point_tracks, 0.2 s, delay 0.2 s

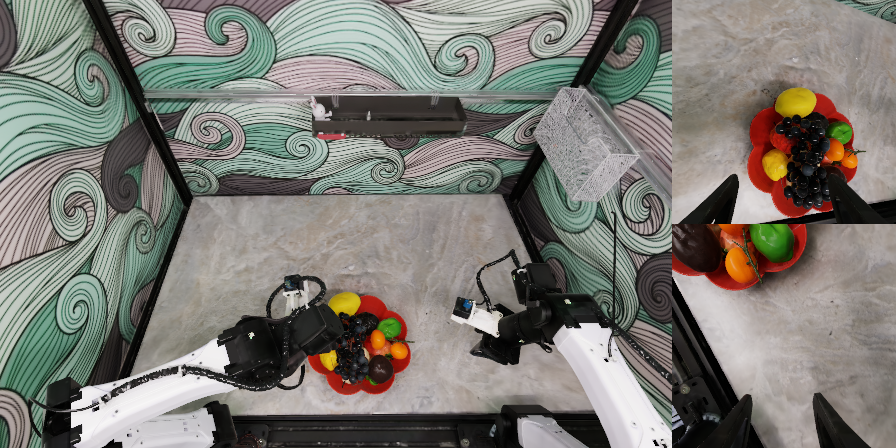R 306 253 751, -34 46 82, 42 -70 57, 51. L -44 209 719, 21 1 98, 96 -19 -21, 72. Camera 883, 0 -64 -76
0: (520.6, 328.9, 0.652)
1: (474.5, 356.0, 0.730)
2: (480.7, 326.7, 0.771)
10: (295.7, 344.2, 0.602)
11: (336.1, 322.2, 0.710)
12: (293.9, 327.9, 0.729)

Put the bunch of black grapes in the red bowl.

0: (520.4, 328.8, 0.652)
1: (474.4, 356.2, 0.730)
2: (480.6, 326.6, 0.771)
10: (261.3, 350.9, 0.599)
11: (307.3, 329.5, 0.707)
12: (265.3, 333.8, 0.726)
